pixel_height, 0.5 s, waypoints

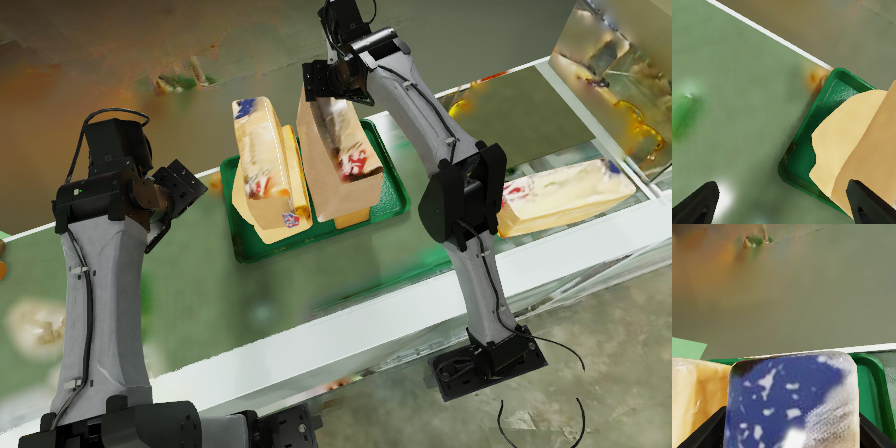R -69 553 586, -39 74 54, 92 30 25, 82. L -340 528 306, -29 85 45, 68 -14 72, 92. Camera 770, -8 90 44, 100 9 0

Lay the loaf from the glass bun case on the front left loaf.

R330103174493500494465 L167205248501499501500
